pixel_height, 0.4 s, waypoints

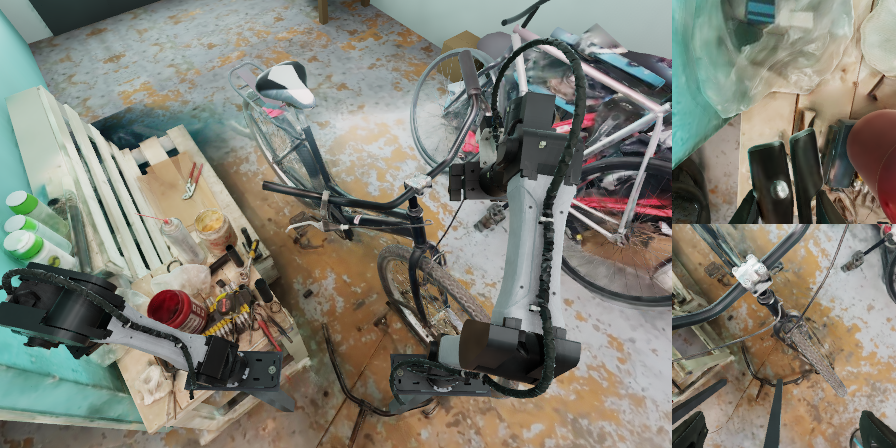R 256 548 417, 1 89 47, 100 0 -3, 93. L -610 906 237, -15 97 18, 71 -2 71, 36. Camera 1111, -2 85 53, 100 3 0

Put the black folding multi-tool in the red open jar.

R477189564 L129315255495489489464
